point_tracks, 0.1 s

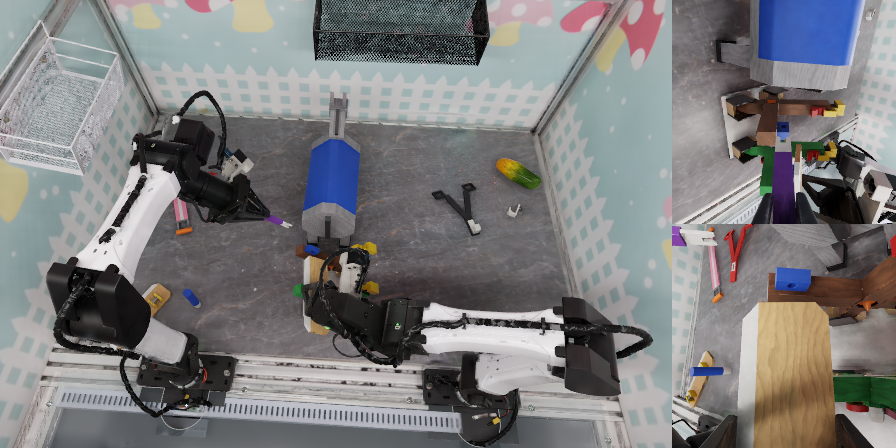R -33 137 818, -50 -21 84, 78 30 54, 56. L -149 -19 829, 69 35 63, 72 -34 -60, 12. Camera 944, 1 -49 -87
0: (351.6, 317.3, 0.717)
1: (303.6, 289.0, 0.797)
2: (334.4, 297.2, 0.838)
10: (208.6, 190.2, 0.753)
11: (266.6, 211.5, 0.819)
12: (256.8, 217.2, 0.838)

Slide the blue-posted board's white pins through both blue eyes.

0: (349.5, 313.7, 0.710)
1: (308.6, 284.1, 0.797)
2: (322.3, 288.4, 0.817)
10: (208.6, 190.2, 0.753)
11: (264.8, 212.6, 0.822)
12: (258.7, 216.2, 0.834)
